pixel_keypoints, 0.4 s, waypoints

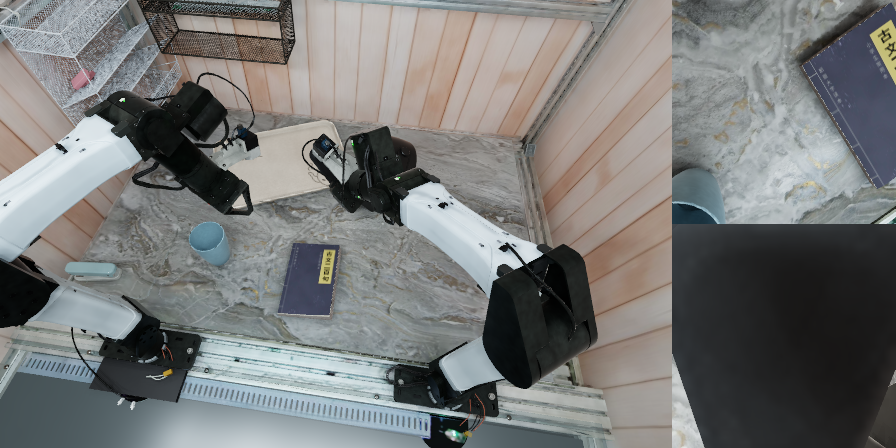R 11 -92 731, -39 -18 90, 67 -73 14, 40. L -196 -42 664, 30 41 86, 74 47 -48, 68. Camera 760, 0 -53 -85

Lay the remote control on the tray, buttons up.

R533420494491400465495388452 L357395503424447479395446492
